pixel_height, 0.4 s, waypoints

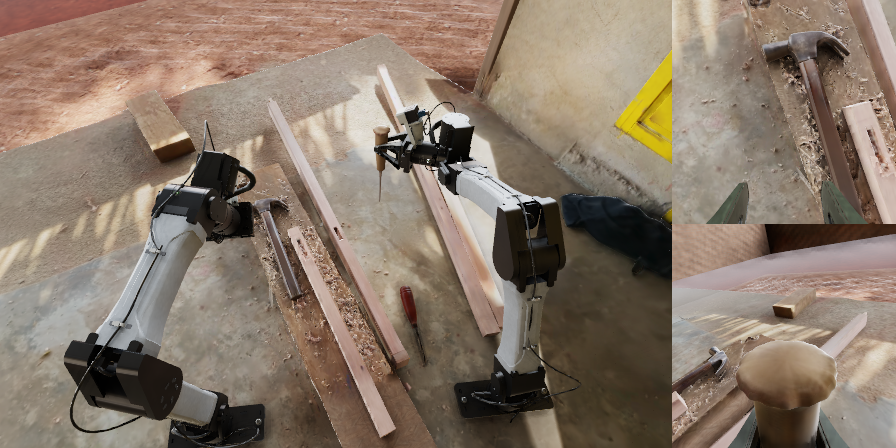R 96 641 668, -92 13 38, 40 17 90, 31. L -231 639 430, -5 89 45, 99 1 10, 49. Camera 892, -2 83 56, 100 3 0

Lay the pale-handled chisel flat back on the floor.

R402127290517521484490 L237226252500499500501
